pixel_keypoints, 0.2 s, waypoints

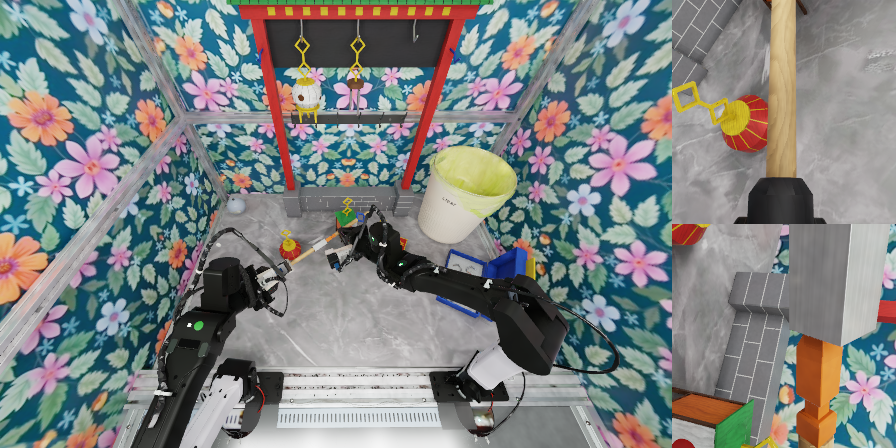R 18 25 730, -65 -37 67, -20 -76 -62, 11. L -170 141 640, 36 -18 92, 55 83 -5, 24. Camera 799, 0 -62 -78

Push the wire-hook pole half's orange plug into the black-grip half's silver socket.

R534537497505514492505507501 L409606501441581502438572500
